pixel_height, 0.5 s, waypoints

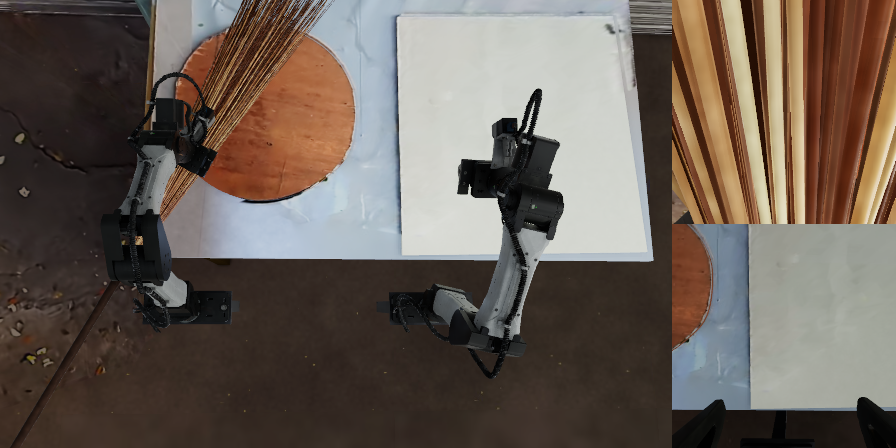R 358 970 264, -2 88 47, 100 3 0, 94. L -270 1220 364, 8 97 23, 87 4 -49, 81. Camera 1278, 6 99 16, 100 -6 0

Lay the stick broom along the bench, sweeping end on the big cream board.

L190142095512502503459
